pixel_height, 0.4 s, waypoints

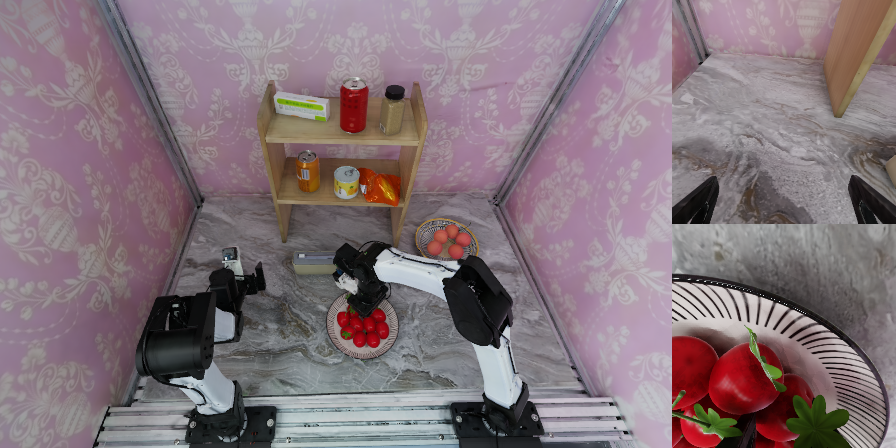R 88 848 405, 1 100 -1, 66 0 75, 37. L -270 804 515, -4 36 93, 100 -5 6, 94. Camera 885, 0 76 65, 100 0 0

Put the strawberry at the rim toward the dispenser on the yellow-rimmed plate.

R376295101500521501495 L244268082
